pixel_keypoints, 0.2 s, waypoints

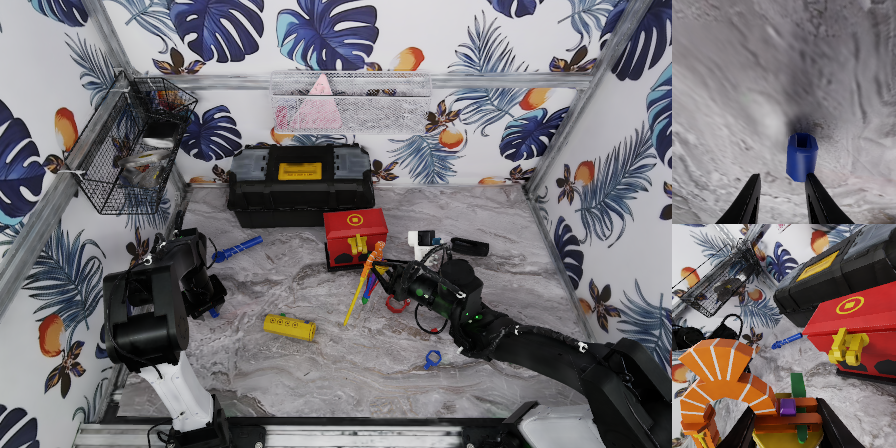R 94 88 805, -75 -39 53, 58 -1 81, 41. L -317 222 933, -3 68 73, 78 -44 45, 34. Camera 900, 0 -63 -78

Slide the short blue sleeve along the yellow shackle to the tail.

R592601500541562521546560480 L364591510388616514365636515
